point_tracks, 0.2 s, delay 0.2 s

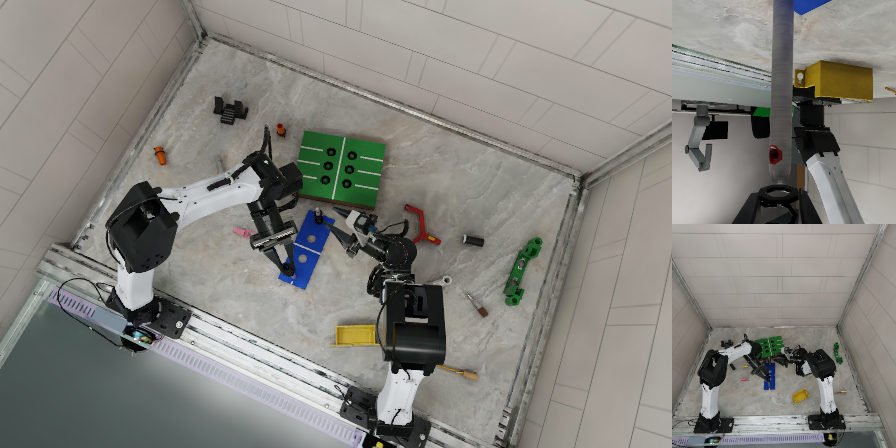R -8 -14 922, -84 -53 13, -55 81 -22, 38. L -106 96 888, 32 90 28, 92 -37 12, 21. Camera 1012, 0 -26 -97
0: (377.3, 246.0, 0.907)
1: (339.5, 207.7, 0.928)
2: (325.7, 228.0, 0.916)
10: (267.6, 218.0, 0.854)
11: (296.4, 264.0, 0.890)
12: (279.0, 271.0, 0.885)

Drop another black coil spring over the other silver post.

0: (377.3, 246.0, 0.907)
1: (339.5, 207.6, 0.928)
2: (325.6, 228.0, 0.915)
10: (268.1, 217.7, 0.861)
11: (295.8, 263.6, 0.898)
12: (280.4, 269.9, 0.893)
